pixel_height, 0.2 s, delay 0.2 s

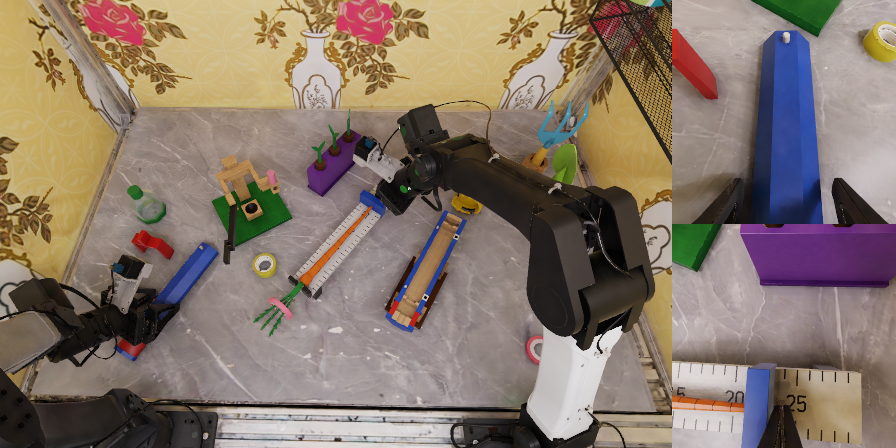R 78 649 426, -43 86 26, 59 5 81, 0. L -355 703 224, 45 70 56, 86 -15 -49, 63. Camera 726, -2 87 49, 100 2 0

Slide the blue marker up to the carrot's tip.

R380196078500499501500 L160301025499500499501
